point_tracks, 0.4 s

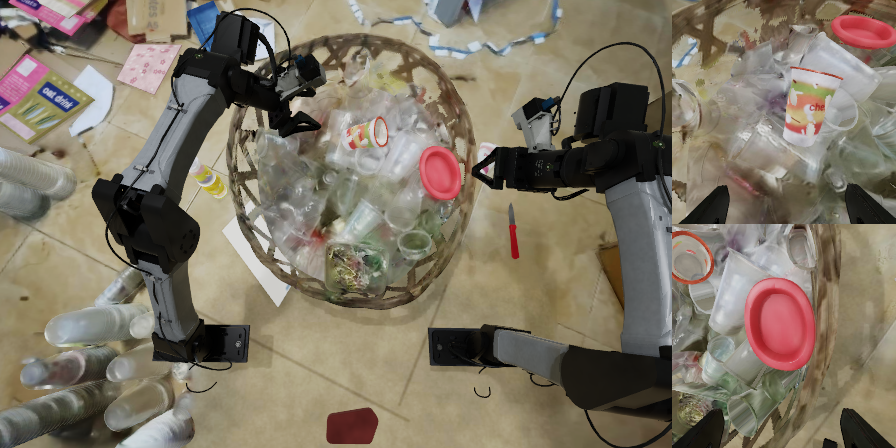R 292 -95 593, -36 -10 93, 93 2 36, 74. L -48 -237 662, 77 4 63, 14 96 -24, 76. Camera 964, -1 -25 -97
0: (558.0, 169.0, 0.481)
1: (473.5, 170.8, 0.576)
2: (511.5, 175.0, 0.610)
10: (259.1, 92.3, 0.586)
11: (315.6, 130.5, 0.650)
12: (309.8, 89.9, 0.673)

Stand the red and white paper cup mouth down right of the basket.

0: (558.0, 169.1, 0.481)
1: (473.5, 170.8, 0.576)
2: (511.6, 175.0, 0.610)
10: (295.6, 103.1, 0.624)
11: (345.8, 143.7, 0.673)
12: (351.7, 99.7, 0.681)
